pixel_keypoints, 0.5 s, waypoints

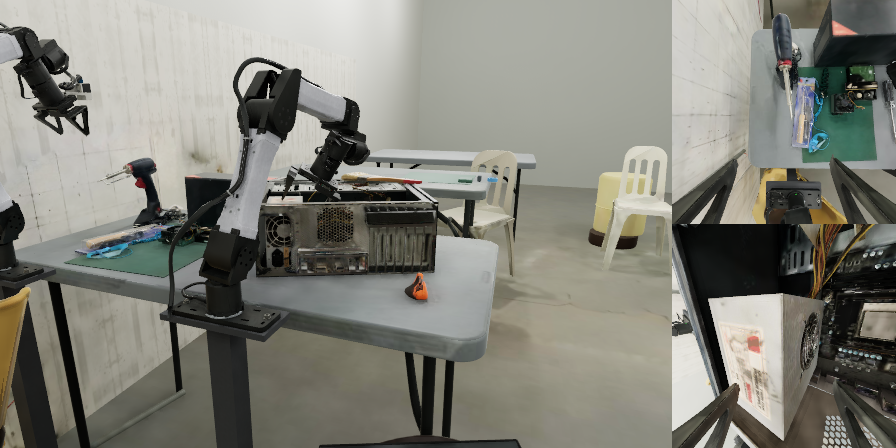R -83 -47 1083, -50 80 32, 86 47 19, 92. L -724 -257 1210, 18 73 66, 93 10 -36, 92. Camera 393, 0 -97 -26

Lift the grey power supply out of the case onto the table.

R461377487437450499483451487 L212300500
